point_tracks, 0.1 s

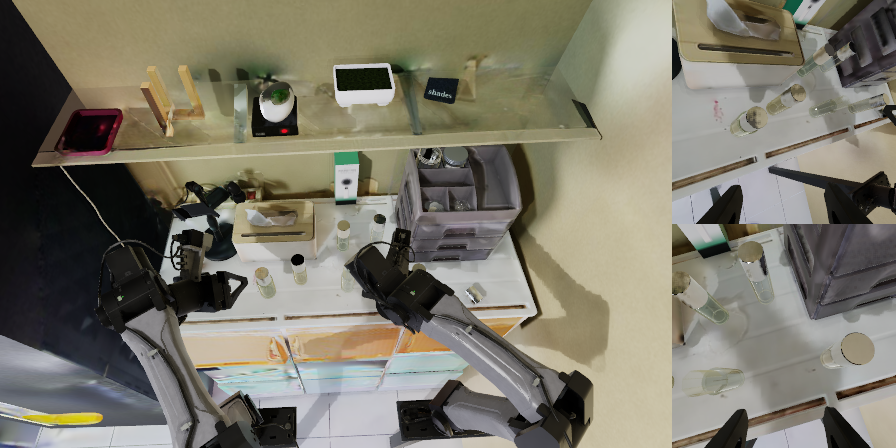R 115 112 814, 11 -11 99, 97 21 -8, 53. L -206 115 739, 50 -11 86, 86 -10 -51, 57. Camera 903, 0 -55 -84
0: (391.3, 291.9, 0.696)
1: (372.5, 272.3, 0.817)
2: (405.8, 279.7, 0.811)
10: (178.3, 299.5, 0.636)
11: (245.2, 282.0, 0.720)
12: (217.1, 282.9, 0.759)

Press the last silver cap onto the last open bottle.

0: (412.9, 284.2, 0.678)
1: (393.8, 263.1, 0.800)
2: (426.1, 276.3, 0.793)
10: (181.8, 296.1, 0.646)
11: (249.5, 282.6, 0.724)
12: (222.3, 277.0, 0.766)
